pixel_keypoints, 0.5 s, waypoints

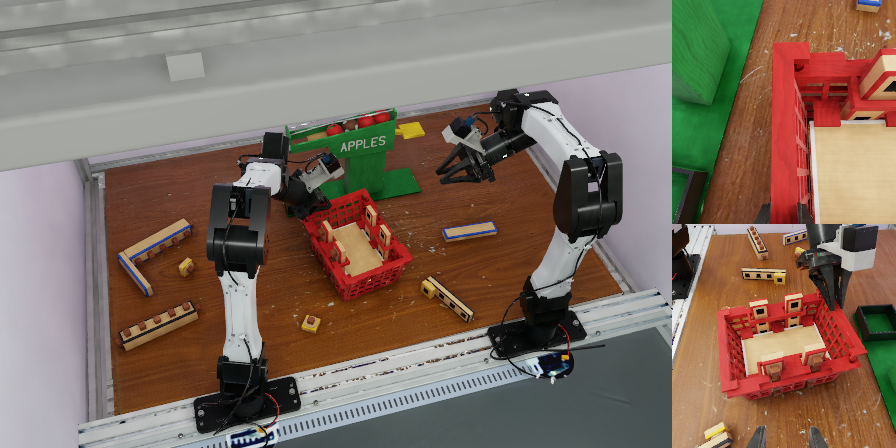R 223 -101 1328, -86 44 26, -18 -73 66, 24. L -25 -46 1451, 64 22 74, 44 69 -58, 13. Camera 1164, 1 -67 -74

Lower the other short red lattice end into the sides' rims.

R661386500611440498603415501 L452454511491480512487471508
